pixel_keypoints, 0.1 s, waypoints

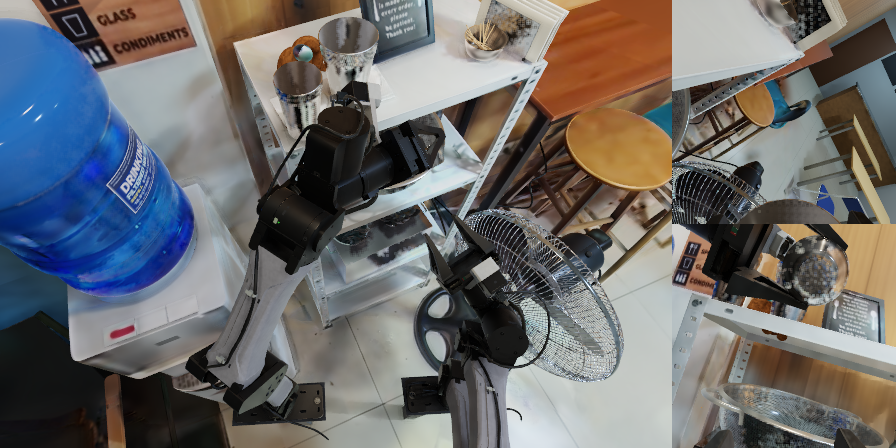R 181 12 636, -55 -82 -13, 83 -55 -3, 53. L 126 -118 557, 76 -42 49, 46 -16 -87, 61. Camera 458, -2 -50 -87

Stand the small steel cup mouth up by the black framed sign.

R651554526605474553639451562 L541383492616315485574322467
